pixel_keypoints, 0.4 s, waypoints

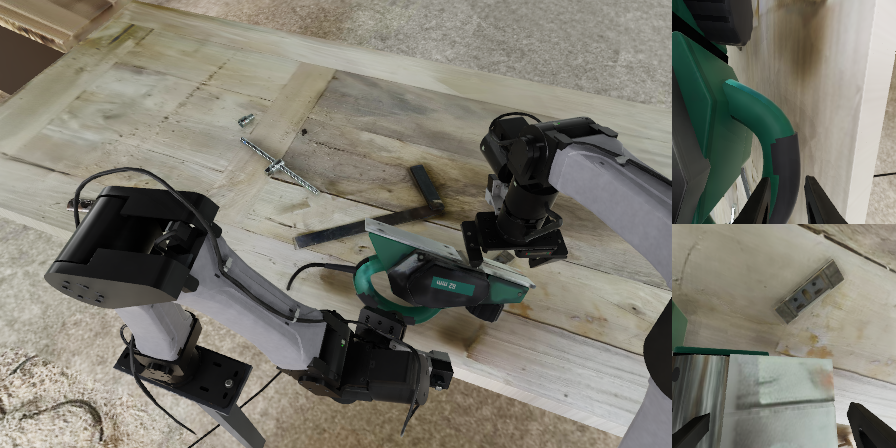R 265 59 684, 8 60 79, 100 -5 -6, 92. L 94 163 698, 46 -17 87, -20 93 29, 27. Camera 705, 0 -58 -81

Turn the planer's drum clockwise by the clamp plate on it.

R688485501625545507698545514 L526696507551665506558632509
